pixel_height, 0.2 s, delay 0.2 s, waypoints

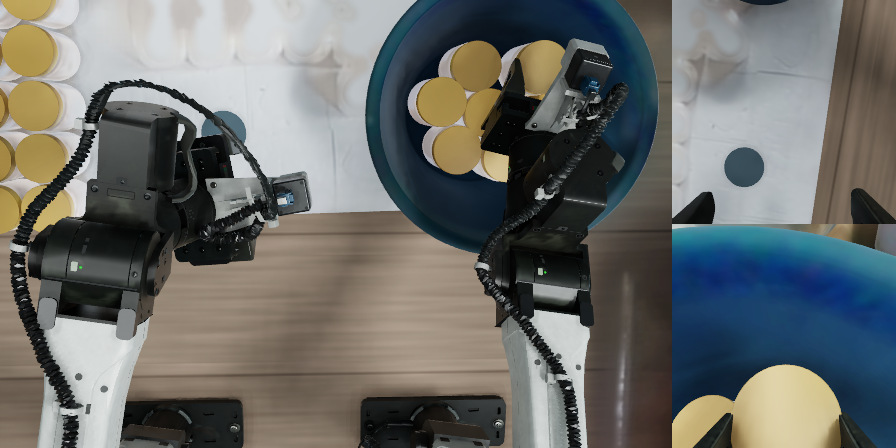R 243 714 30, 19 60 78, 97 0 -23, 54. L -73 682 -86, 43 90 8, 17 0 -99, 75. Camera 855, 3 98 -18, 100 -3 0

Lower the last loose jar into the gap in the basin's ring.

R526079108495501502489 L242189173500500500499
